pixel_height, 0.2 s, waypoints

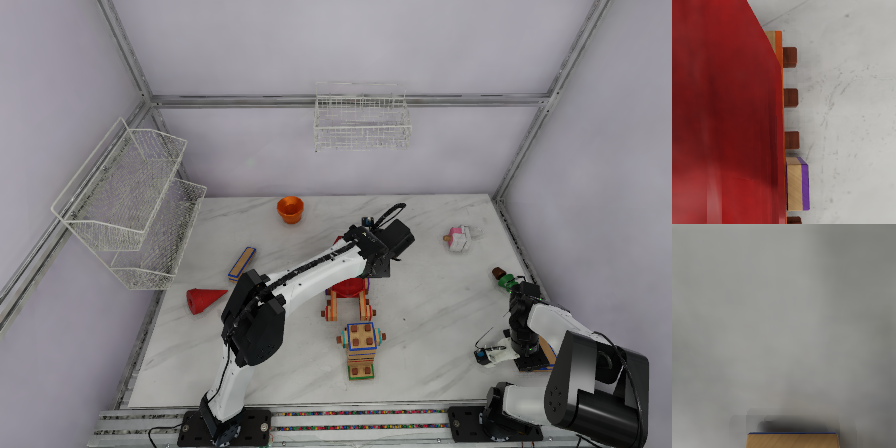R 487 856 266, 38 91 -15, -1 17 99, 30. L 80 726 471, -1 87 50, 100 1 1, 28. Camera 878, 0 76 65, 100 0 0

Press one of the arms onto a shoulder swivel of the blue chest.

R527361029501500501470 L364266156498506498540
